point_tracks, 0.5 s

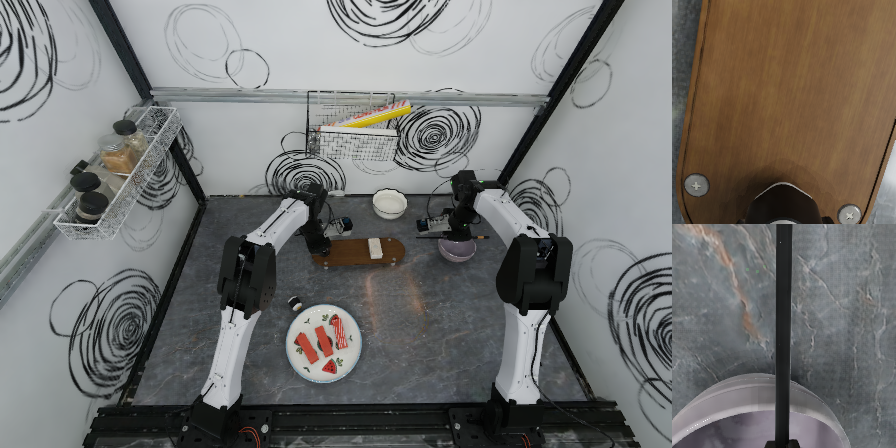R 351 39 902, -1 48 88, 0 -88 48, 5. L -40 82 903, 24 56 79, 30 73 -61, 30. Camera 800, 1 -64 -77
0: (461.6, 217.2, 0.797)
1: (447.2, 239.7, 0.896)
2: (445.8, 232.8, 0.908)
10: (311.8, 228.9, 0.808)
11: (325.8, 255.9, 0.888)
12: (321.4, 243.6, 0.918)

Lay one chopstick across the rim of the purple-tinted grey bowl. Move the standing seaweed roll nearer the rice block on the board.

0: (462.7, 218.1, 0.801)
1: (448.2, 239.9, 0.901)
2: (446.9, 234.3, 0.911)
10: (311.6, 229.0, 0.811)
11: (324.6, 254.9, 0.894)
12: (320.6, 244.3, 0.920)
